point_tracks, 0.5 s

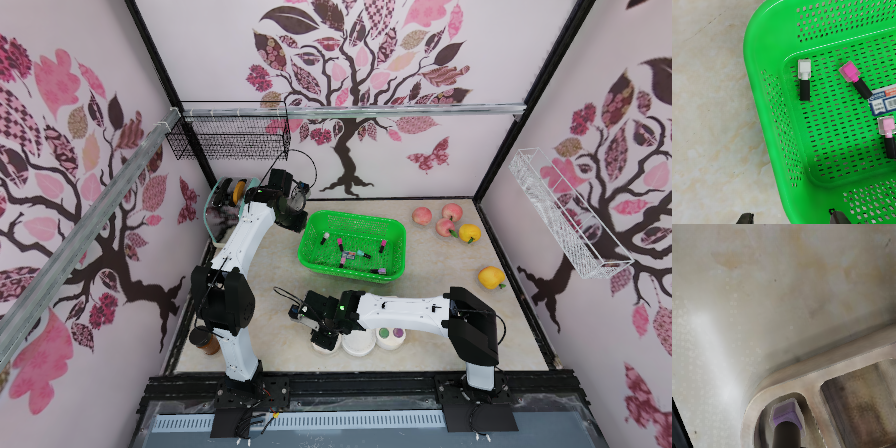R -46 321 792, -32 55 78, 32 -71 63, 14. L -121 -3 882, 22 22 95, 90 33 -29, 35. Camera 887, -1 -64 -76
0: (332.7, 323.2, 0.699)
1: (318.0, 339.7, 0.781)
2: (322.2, 328.5, 0.802)
10: (283.8, 213.6, 0.768)
11: (306.2, 226.0, 0.874)
12: (291.7, 220.4, 0.890)

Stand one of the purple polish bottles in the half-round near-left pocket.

0: (332.2, 322.2, 0.697)
1: (318.0, 335.5, 0.785)
2: (320.5, 328.9, 0.797)
10: (283.8, 213.7, 0.768)
11: (306.3, 226.2, 0.874)
12: (291.6, 220.5, 0.890)
